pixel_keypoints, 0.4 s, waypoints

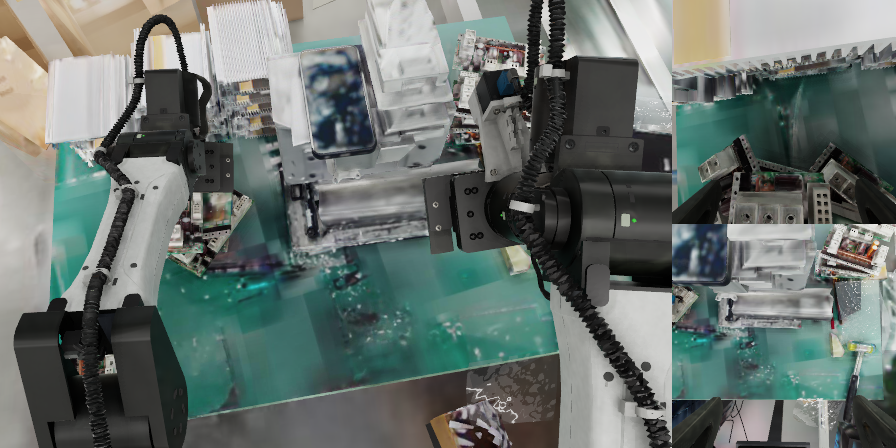R 143 -22 540, -10 -9 99, 99 -15 8, 94. L -225 -80 786, -25 -5 97, 97 -1 25, 94. Camera 802, 0 -41 -91

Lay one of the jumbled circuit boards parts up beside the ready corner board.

L341429504385430502304429506
